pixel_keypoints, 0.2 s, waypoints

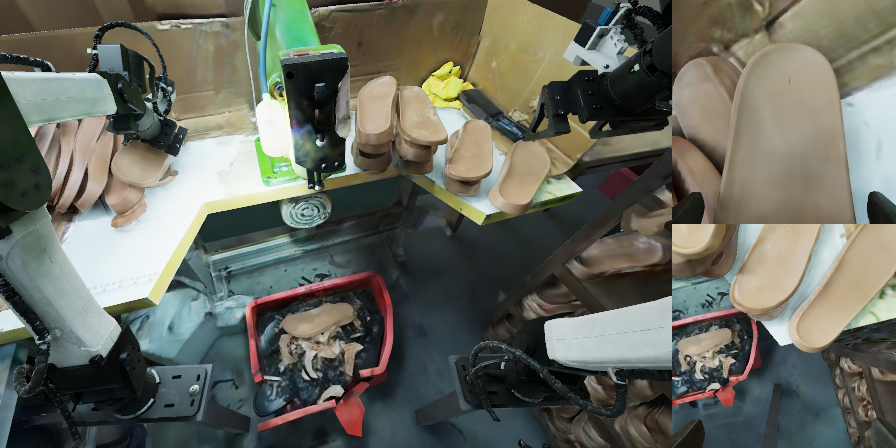R 338 -136 432, -3 22 97, 100 -4 4, 94. L -420 -202 685, -32 0 95, 89 33 30, 93. Camera 483, 1 -62 -79

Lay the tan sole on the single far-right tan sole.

R815275500 L307353522350391519296359520
